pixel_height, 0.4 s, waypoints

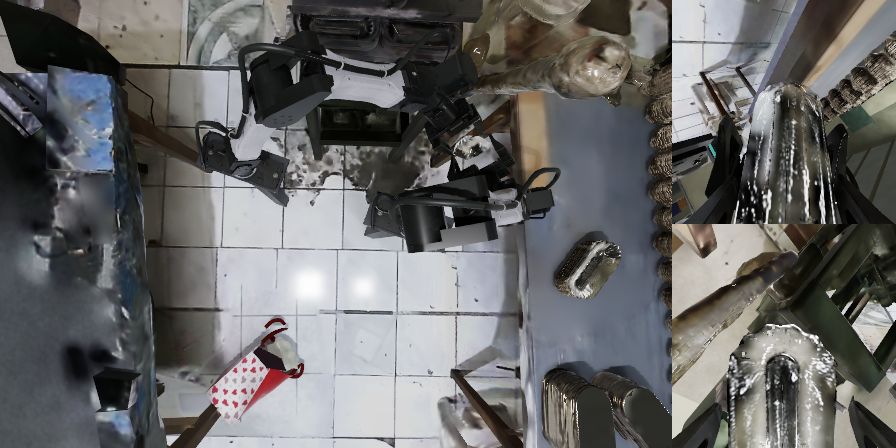R 352 776 228, -9 45 89, -69 61 -38, 91. L 321 741 235, 73 54 -43, 69 -58 44, 67. Camera 860, 3 100 6, 100 -3 0

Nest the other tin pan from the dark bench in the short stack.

R472149085501500501458 L466143119500500500460
